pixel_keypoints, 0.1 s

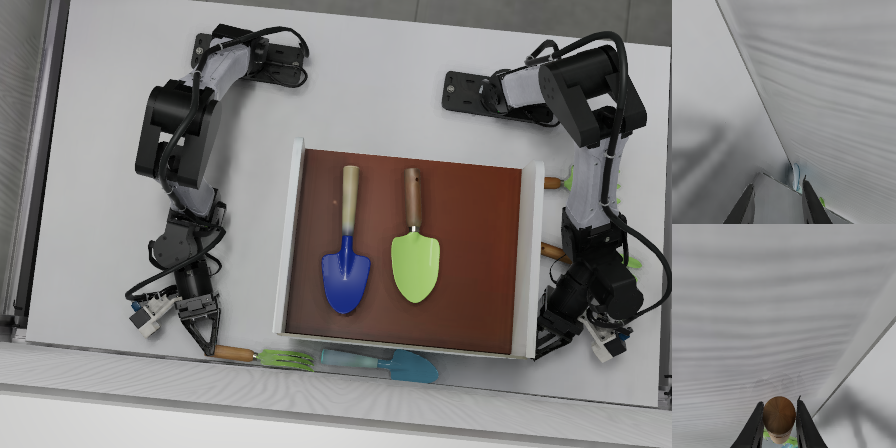R -212 206 1300, 23 97 -2, -6 3 100, 21. L 329 203 1280, -42 81 41, -25 33 -91, 31. Camera 1367, 0 -16 -99

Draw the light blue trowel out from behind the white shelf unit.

R358579501375684509376682493 L734598504694690507695671503
